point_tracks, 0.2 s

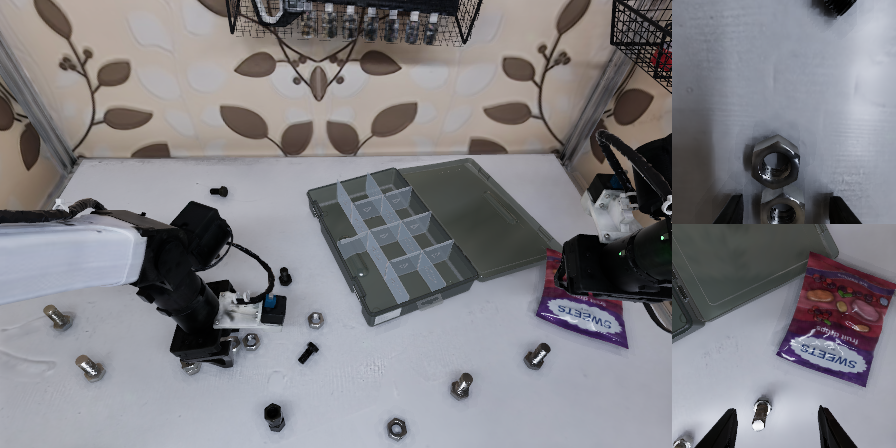R 322 74 516, 4 32 95, 99 8 -7, 50. L -160 178 589, 23 67 71, 2 72 -69, 51. Camera 571, 0 -68 -74
0: (647.2, 258.9, 0.403)
1: (555.1, 278.3, 0.519)
2: (610.6, 283.3, 0.514)
10: (189.2, 301.1, 0.504)
11: (224.6, 366.9, 0.565)
12: (232.4, 322.5, 0.614)

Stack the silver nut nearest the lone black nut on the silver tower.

0: (647.2, 258.4, 0.403)
1: (555.1, 278.1, 0.519)
2: (610.4, 283.1, 0.514)
10: (189.3, 301.3, 0.504)
11: (227.0, 353.8, 0.579)
12: (230.4, 334.4, 0.600)
